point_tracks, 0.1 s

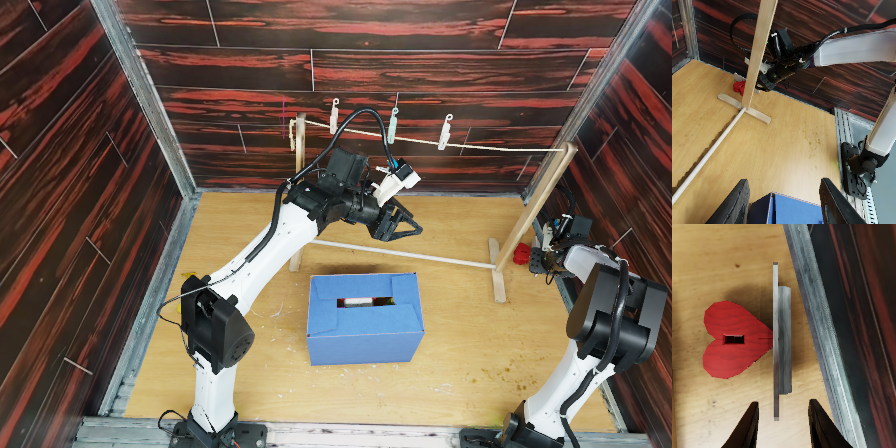R 575 114 982, 26 20 95, 95 14 -29, 38. L 153 -2 715, 91 25 32, 15 51 -85, 51. Camera 893, 0 -63 -78
0: (557.2, 260.5, 0.868)
1: (531.4, 263.1, 0.990)
2: (554.6, 266.7, 0.973)
10: (358.4, 207.3, 0.678)
11: (417.6, 232.4, 0.685)
12: (405.8, 214.5, 0.746)

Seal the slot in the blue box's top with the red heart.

0: (556.7, 261.6, 0.883)
1: (531.2, 263.7, 1.005)
2: (554.5, 267.2, 0.988)
10: (358.4, 207.4, 0.678)
11: (417.7, 232.5, 0.685)
12: (405.7, 214.4, 0.746)
